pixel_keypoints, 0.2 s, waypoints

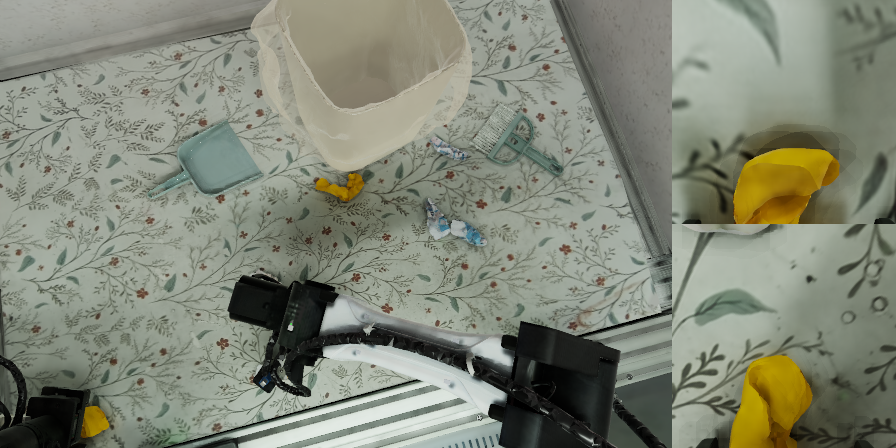R -44 156 702, -7 24 97, -81 -58 8, 54. L -399 311 675, 0 21 98, 6 -98 21, 73. Camera 741, 1 -21 -98

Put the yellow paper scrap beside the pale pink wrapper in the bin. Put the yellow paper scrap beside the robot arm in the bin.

R475640513492664510459626511 L195828500253751499242839501
